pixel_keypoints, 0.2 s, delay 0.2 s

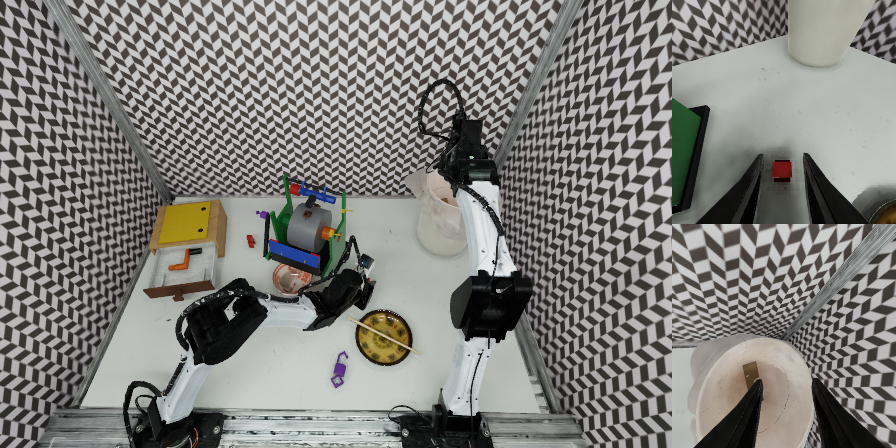R 338 -163 836, 45 -26 86, 87 -10 -48, 50. L 90 164 954, 54 -22 81, 79 47 -40, 41. Camera 887, -1 -63 -78

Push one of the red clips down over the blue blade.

R626413500615409502648401498 L509608500533586509528582491
